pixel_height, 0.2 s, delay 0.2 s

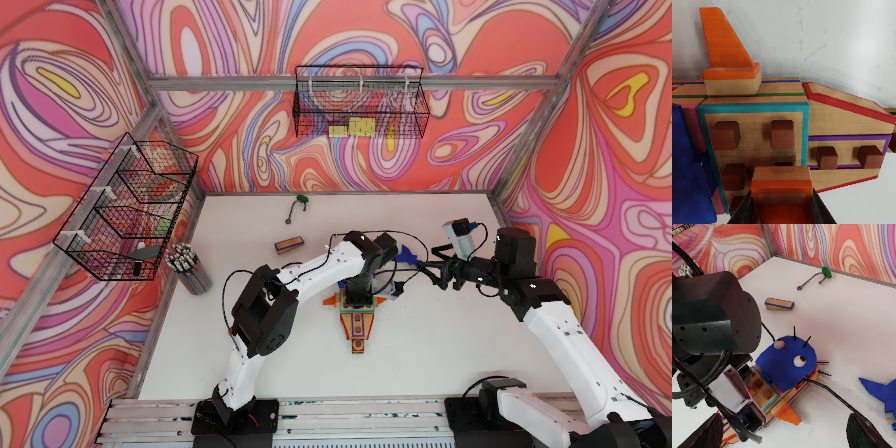R 225 635 406, -77 39 51, 62 27 73, 76. L 58 799 375, -1 100 -1, 0 -1 -100, 31. Camera 891, 0 78 63, 100 0 0

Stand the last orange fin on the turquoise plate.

R429259255 L356303081499500501469
